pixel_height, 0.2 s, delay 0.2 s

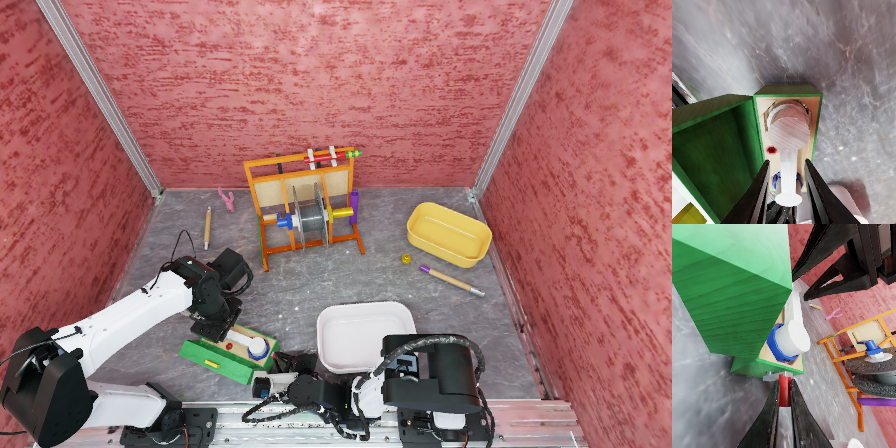R -132 818 259, -69 35 64, 26 -70 66, 11. L -259 781 311, -2 100 -1, 37 2 93, 35. Camera 883, 0 77 63, 100 0 0

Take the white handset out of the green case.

R282360055500499495489 L227332090500500500499
